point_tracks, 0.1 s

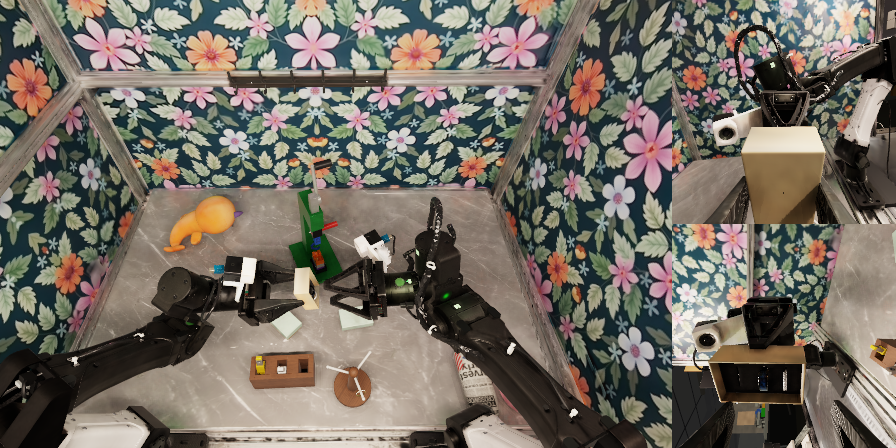R -3 120 652, -99 9 11, 14 54 83, 68. L -66 112 642, 98 -11 -16, 1 85 -53, 46. Camera 885, -1 -64 -77
0: (404.1, 288.5, 0.639)
1: (330.7, 282.8, 0.616)
2: (337.8, 302.4, 0.689)
10: (231.6, 294.6, 0.661)
11: (296.4, 307.8, 0.625)
12: (298.2, 271.7, 0.660)

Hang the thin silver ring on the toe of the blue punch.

0: (401.6, 288.4, 0.639)
1: (328.3, 283.4, 0.618)
2: (335.3, 301.7, 0.686)
10: (231.7, 294.6, 0.661)
11: (296.4, 307.0, 0.626)
12: (298.2, 272.5, 0.659)
